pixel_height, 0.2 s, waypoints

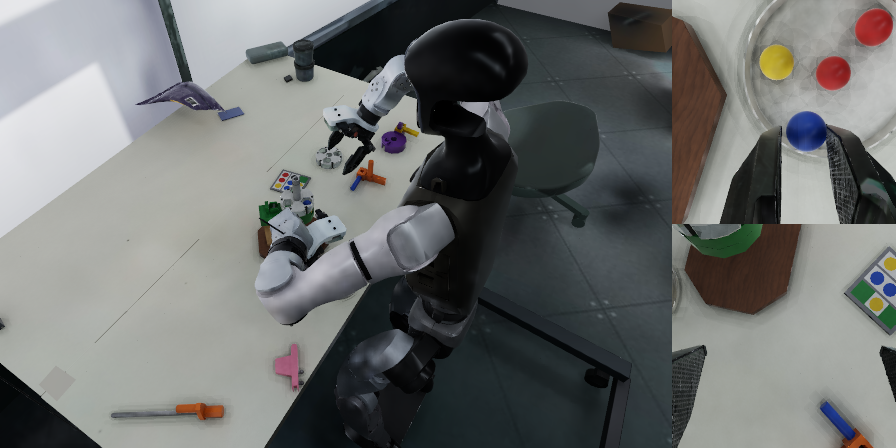R 6 659 730, -53 82 -22, -36 1 93, 82. L -32 777 529, 29 94 17, 50 0 -87, 19. Camera 825, 0 77 64, 100 0 0

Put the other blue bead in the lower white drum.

R341153146501515503502 L314252102508489503489
